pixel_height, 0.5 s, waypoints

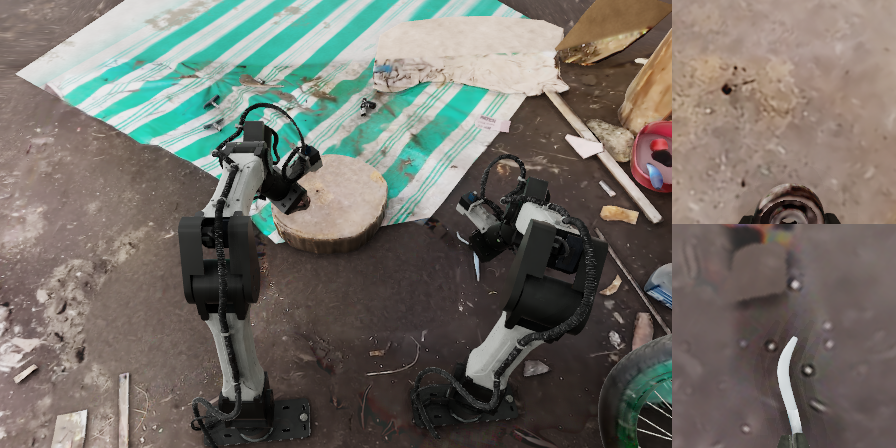R 307 836 487, -26 91 32, 83 4 56, 1. L -96 756 563, 43 87 26, 64 -9 -76, 31. Camera 878, -2 83 55, 100 2 0

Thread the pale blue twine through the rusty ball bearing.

R448216121512462522499 L301201122500500500469
